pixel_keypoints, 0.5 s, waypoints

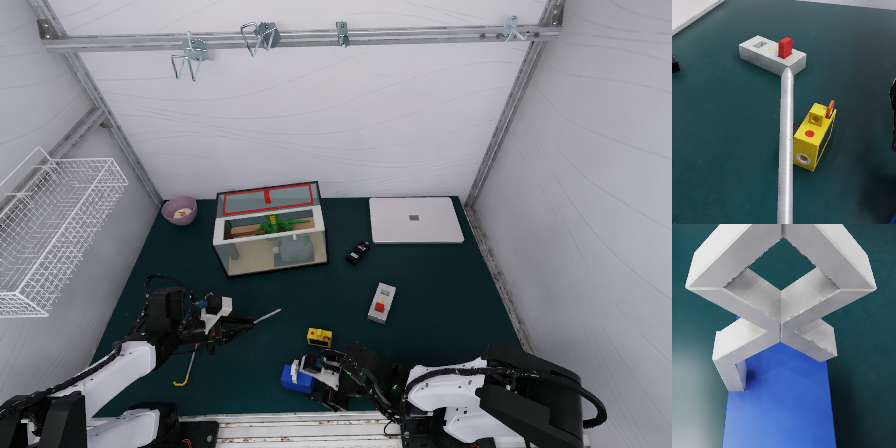R -55 369 757, -81 26 53, 20 -73 66, 63. L -211 241 773, 94 -2 35, 26 71 -65, 16. Camera 856, -2 -67 -74

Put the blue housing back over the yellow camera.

R519732496470763490479703496 L358660500413655507412644493
